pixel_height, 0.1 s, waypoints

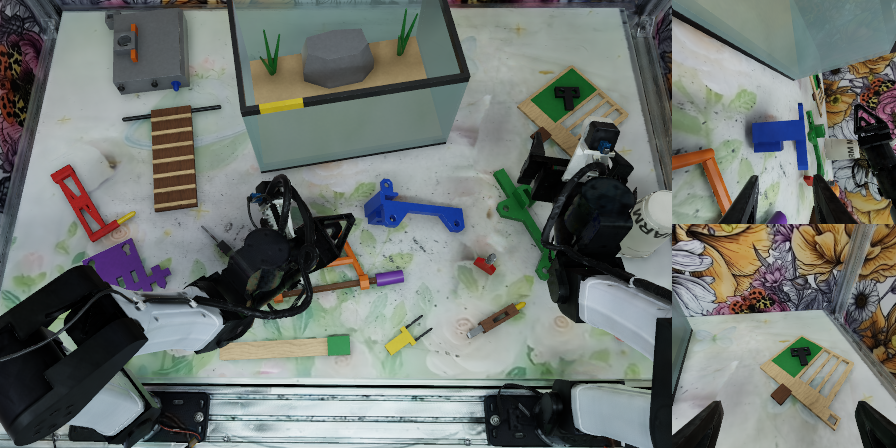R 339 713 384, 18 23 96, 98 -3 -18, 94. L -5 767 279, 68 36 64, 49 -87 -3, 40. Camera 844, -1 94 34, 100 2 0

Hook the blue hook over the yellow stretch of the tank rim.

L361224079495507488499
